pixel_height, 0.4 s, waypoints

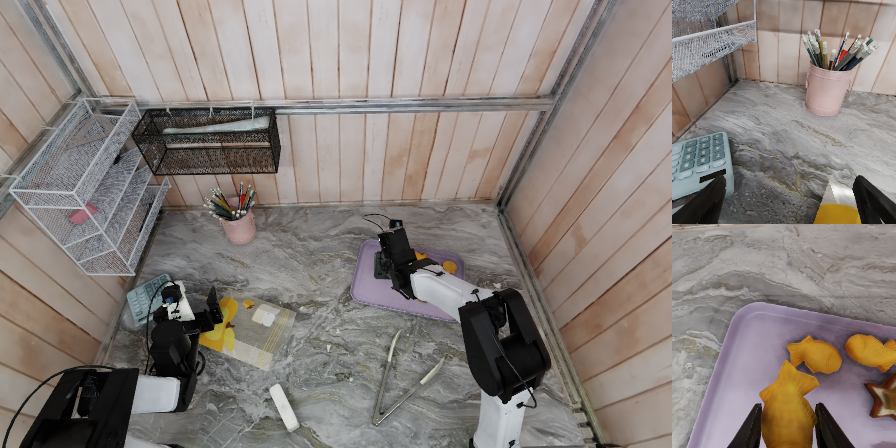R 130 819 543, -2 75 66, 100 4 -2, 38. L -363 780 423, -17 19 97, 98 -5 18, 93. Camera 894, -1 77 64, 100 2 0

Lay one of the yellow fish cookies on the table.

R336280077500465500497 L193296115
